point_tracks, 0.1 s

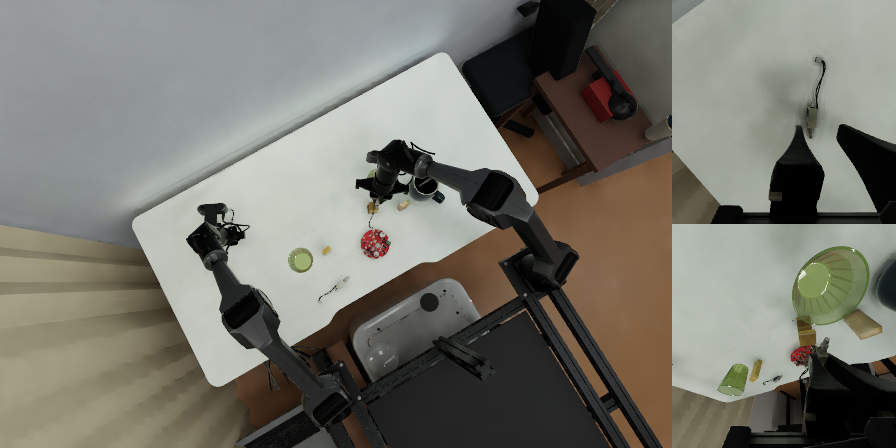R 121 -72 1167, -7 43 90, 99 11 2, 12. L -332 36 1212, -2 0 100, 100 -8 2, 44. Camera 1258, 0 -15 -99
0: (385.3, 176.8, 1.059)
1: (372.5, 198.5, 1.167)
2: (383.4, 199.8, 1.168)
10: (214.2, 237.3, 1.092)
11: (236.1, 235.0, 1.212)
12: (214.6, 236.7, 1.211)

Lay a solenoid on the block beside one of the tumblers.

0: (383.7, 176.9, 1.064)
1: (373.2, 200.6, 1.169)
2: (380.0, 201.7, 1.169)
